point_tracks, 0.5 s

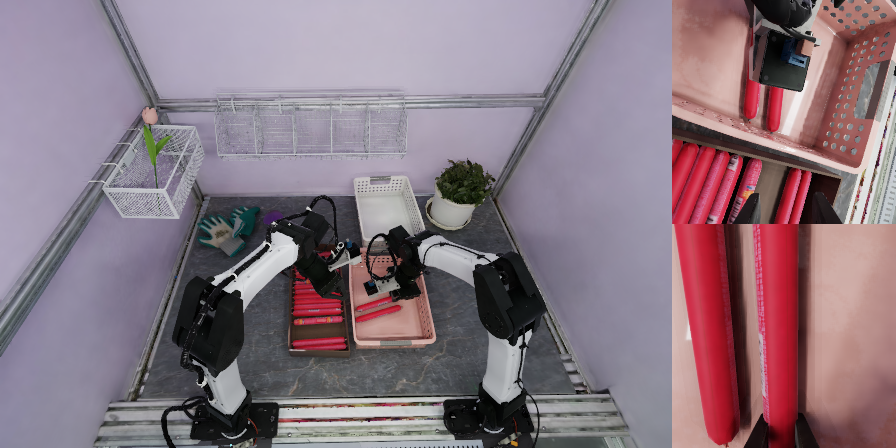R 175 219 926, -17 70 69, -27 -71 65, 16. L 12 178 806, 57 64 51, 36 37 -86, 32. Camera 870, 0 -64 -77
0: (407.6, 273.5, 0.843)
1: (396.8, 302.5, 0.914)
2: (392.0, 292.1, 0.938)
10: (312.5, 266.0, 0.745)
11: (344.2, 298.0, 0.784)
12: (336.8, 287.0, 0.828)

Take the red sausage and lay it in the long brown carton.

0: (416.5, 266.7, 0.784)
1: (399.4, 291.8, 0.869)
2: (394.9, 282.4, 0.884)
10: (314.6, 260.6, 0.740)
11: (349.9, 292.2, 0.770)
12: (341.0, 284.3, 0.816)
